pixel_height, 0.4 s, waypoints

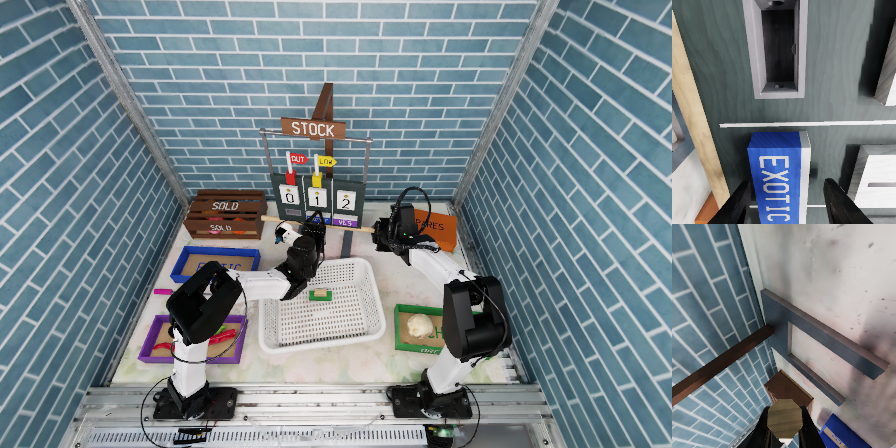R 131 730 587, -33 63 71, -10 72 -69, 18. L -51 677 588, 14 0 99, 1 -100 0, 53. Camera 893, 0 76 64, 100 -1 0

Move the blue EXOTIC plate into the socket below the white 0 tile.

R375231163500500500482 L318220214499500499501
